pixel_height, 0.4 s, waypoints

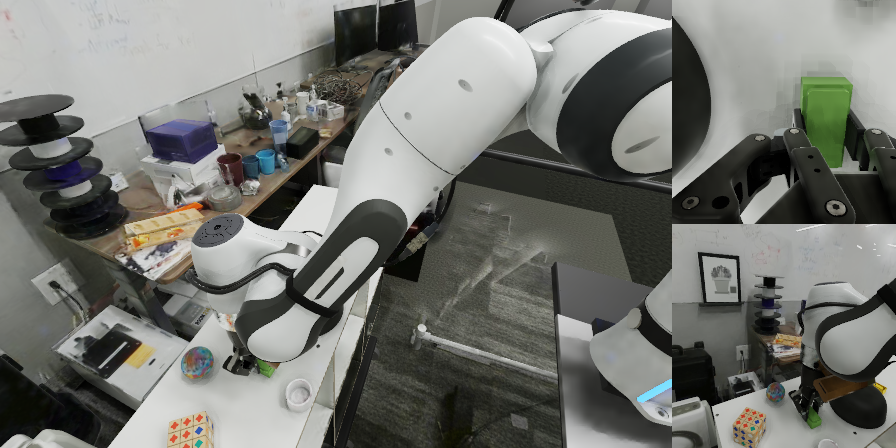R -151 615 322, 1 100 0, -43 0 -90, 32. Camera 633, 0 63 77, 100 0 0

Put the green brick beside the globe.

R259361018500500501527
